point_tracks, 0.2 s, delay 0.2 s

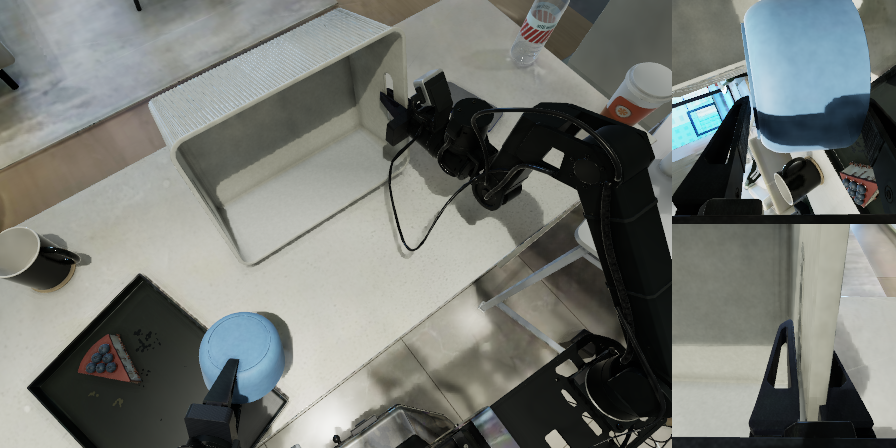R 92 -231 722, -61 -69 40, 79 -55 25, 8. L -128 201 508, 9 -56 83, -6 83 56, 64. Camera 724, 0 -40 -92
0: (434.9, 135.1, 0.673)
1: (381.6, 98.8, 0.718)
2: (393.4, 91.5, 0.725)
10: (199.2, 487.8, 0.408)
11: (236.9, 402.5, 0.531)
12: (231.5, 362.2, 0.484)

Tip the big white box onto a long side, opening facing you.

0: (435.1, 144.7, 0.684)
1: (382.2, 112.6, 0.737)
2: (392.1, 105.8, 0.743)
10: (199.4, 487.7, 0.408)
11: (236.8, 400.9, 0.529)
12: (231.8, 363.8, 0.486)
